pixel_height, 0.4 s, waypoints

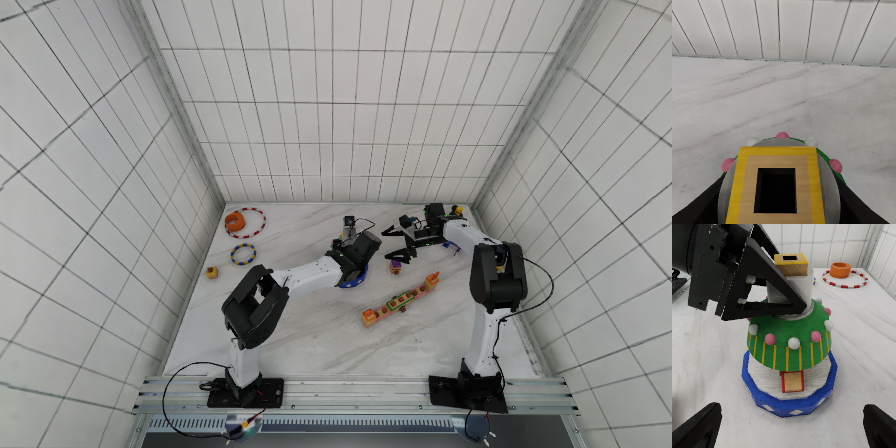R 174 739 538, -95 32 1, 1 1 100, 92. L 37 727 541, -8 50 86, 100 2 8, 52. Camera 893, 0 76 65, 100 0 0

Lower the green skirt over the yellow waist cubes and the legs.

R387245155500500500501 L347242169500500500516
